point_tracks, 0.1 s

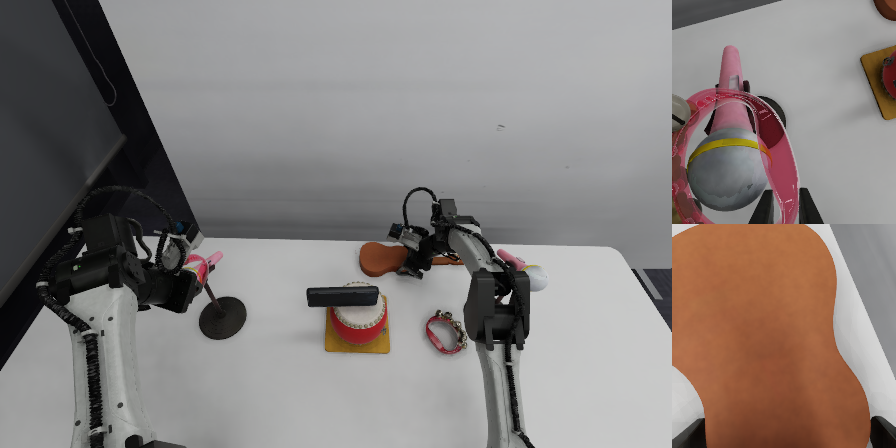R 198 102 1014, -51 37 77, 35 -74 58, 93. L -272 120 662, 21 19 96, 94 22 -25, 15. Camera 840, 0 -67 -74
0: (433.9, 245.7, 0.921)
1: (399.1, 274.7, 0.982)
2: (408.1, 244.0, 1.047)
10: (147.1, 286.3, 0.547)
11: (201.2, 289.6, 0.657)
12: (185.6, 284.7, 0.666)

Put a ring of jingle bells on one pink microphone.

0: (432.7, 245.5, 0.923)
1: (398.0, 274.7, 0.983)
2: (407.2, 243.7, 1.049)
10: (147.2, 286.1, 0.547)
11: (197.8, 288.4, 0.659)
12: (189.0, 285.7, 0.664)
